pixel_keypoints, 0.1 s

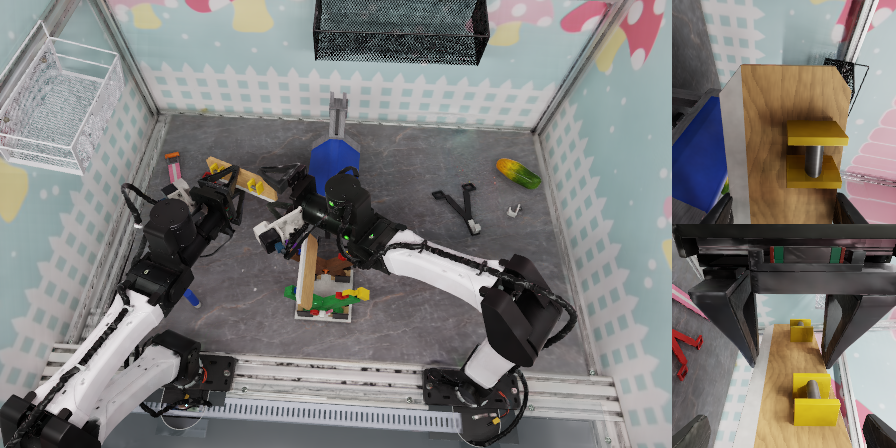R -128 -65 787, -87 -37 34, -4 -63 -78, 90. L -192 -80 799, 39 -72 57, -3 -63 -78, 55. Camera 944, 1 -49 -87

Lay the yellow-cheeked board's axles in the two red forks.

R487483500436468481430430521 L366505500399429521403447480
